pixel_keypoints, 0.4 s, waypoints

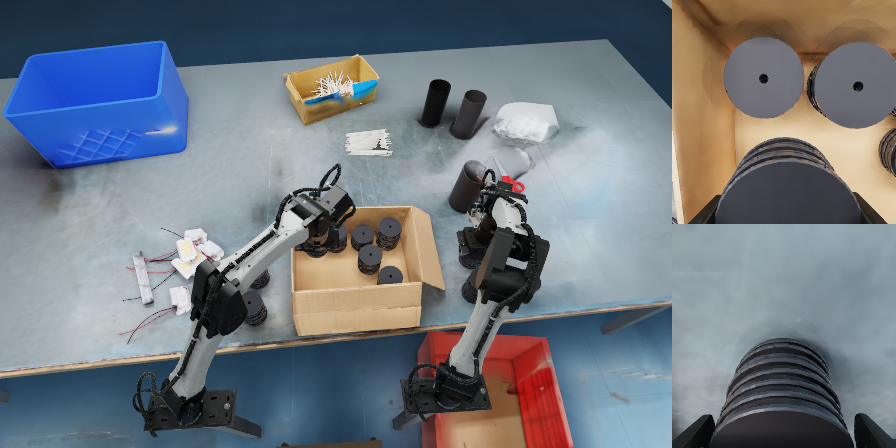R 410 81 1072, 1 55 84, 100 -5 2, 80. L -52 47 985, -4 24 97, 100 -5 6, 67. Camera 996, 0 -55 -84

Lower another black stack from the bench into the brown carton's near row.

R652509500622542501654540500 L480514506490527504473528506
